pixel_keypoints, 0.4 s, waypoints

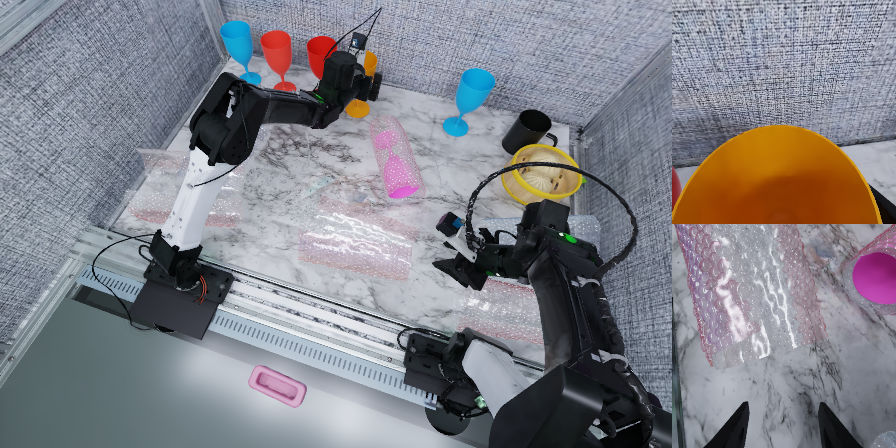R 224 65 645, -51 1 86, 56 -76 34, 50. L 73 -417 842, 41 -70 59, 90 39 -17, 92. Camera 710, 0 -44 -90

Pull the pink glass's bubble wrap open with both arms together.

R650529546592513546618487533 L501311462541292467499272470
